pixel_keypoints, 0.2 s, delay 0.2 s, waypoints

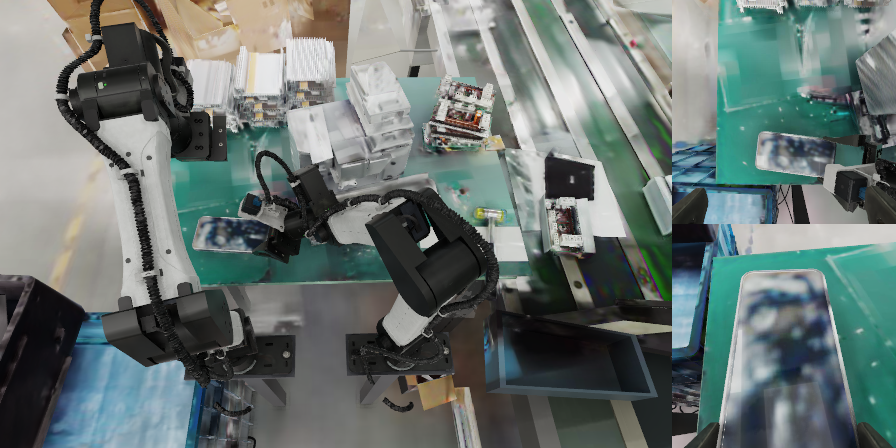R -158 23 855, -80 20 57, 11 -87 47, 79. L -236 -124 658, -4 2 100, 100 -3 5, 94. Camera 833, 2 -49 -87

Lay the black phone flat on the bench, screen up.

R466514529421560522426510515 L329358500
